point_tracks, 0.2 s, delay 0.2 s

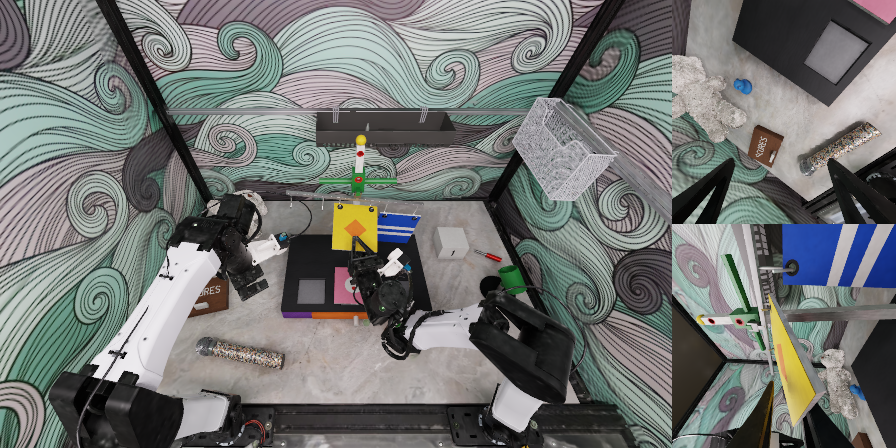R 51 48 693, -26 -83 49, -12 53 84, 28. L -208 114 667, -3 38 92, 52 79 -31, 96. Camera 792, 0 -65 -76
0: (371.6, 288.0, 0.634)
1: (358.1, 238.3, 0.673)
2: (354.7, 247.5, 0.713)
10: (235.1, 257.3, 0.556)
11: (260.9, 291.7, 0.648)
12: (240.6, 251.0, 0.685)

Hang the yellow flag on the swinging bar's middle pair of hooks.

0: (367.1, 283.8, 0.666)
1: (355.3, 235.6, 0.705)
2: (351.1, 248.4, 0.757)
10: (235.1, 257.3, 0.556)
11: (260.9, 291.8, 0.648)
12: (240.5, 250.9, 0.685)
